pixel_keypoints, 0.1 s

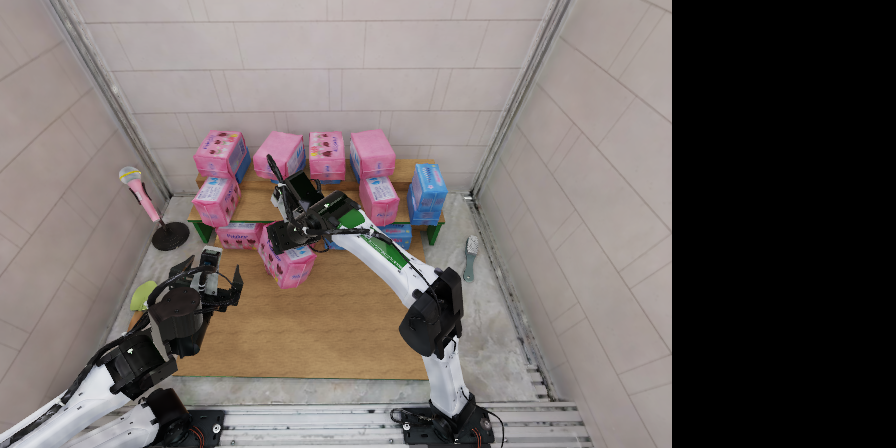R -129 41 775, -53 29 80, -78 22 -59, 67. L -265 91 689, -2 -63 78, -94 -26 -24, 92. Camera 860, -1 -64 -77

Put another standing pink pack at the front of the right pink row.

R468515496453533478439544508 L358603530352532539406553528
